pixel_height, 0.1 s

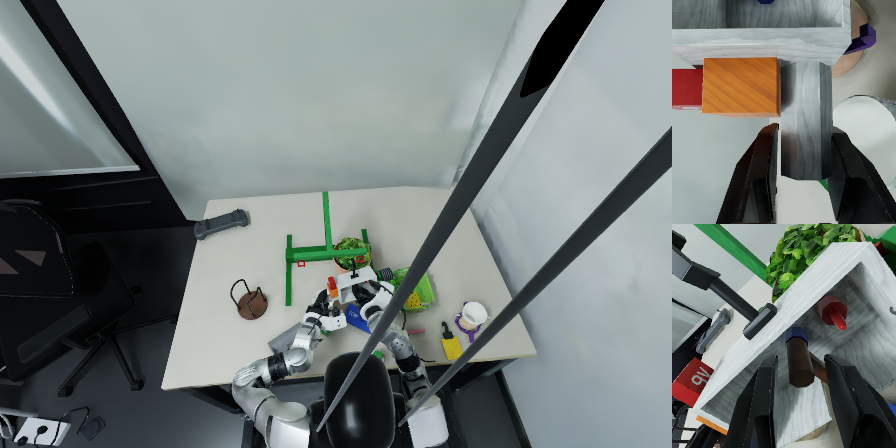R 58 856 428, -31 35 88, 74 67 0, 27. L -39 888 420, 27 29 92, 12 94 -33, 24. Camera 1023, -1 78 62, 100 1 0

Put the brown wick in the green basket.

R356288165500499500501 L326296135500500500476
